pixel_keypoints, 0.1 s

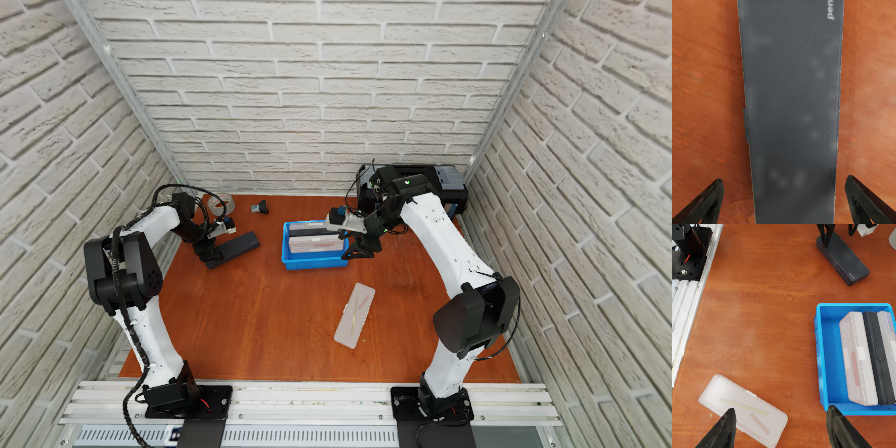R 21 58 647, -68 51 52, -10 -77 63, 60. L -423 86 890, 19 47 86, 53 69 -49, 87. Camera 800, 1 -63 -78

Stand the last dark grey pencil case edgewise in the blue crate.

R544498500510555496506513503 L363522527389563516379528525
